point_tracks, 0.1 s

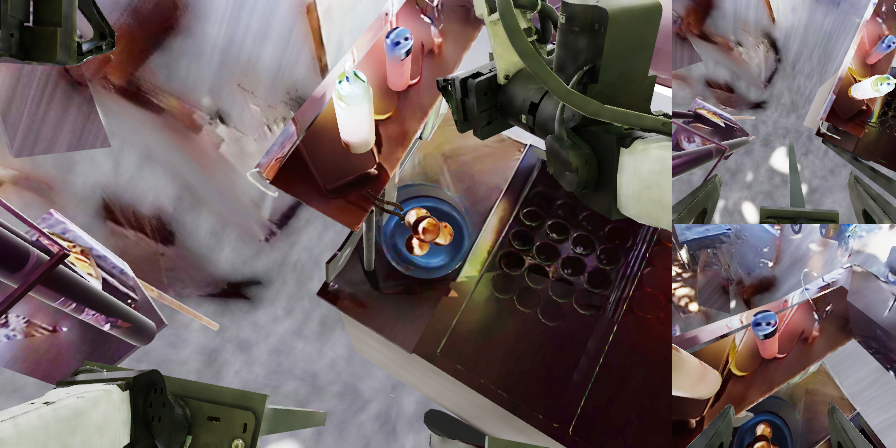R 152 -170 540, -33 -50 80, 90 -42 11, 65. L -215 -138 346, 14 -10 98, 99 11 -13, 92. Camera 827, -9 -37 -92
0: (542.6, 104.9, 0.444)
1: (438.0, 87.7, 0.536)
2: (503.1, 59.1, 0.545)
10: (-149.8, -40.1, 0.228)
11: (111.0, 37.6, 0.339)
12: (-28.3, 29.3, 0.354)

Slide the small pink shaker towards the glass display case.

0: (512.6, 105.3, 0.474)
1: (413.9, 92.0, 0.562)
2: (473.2, 60.4, 0.573)
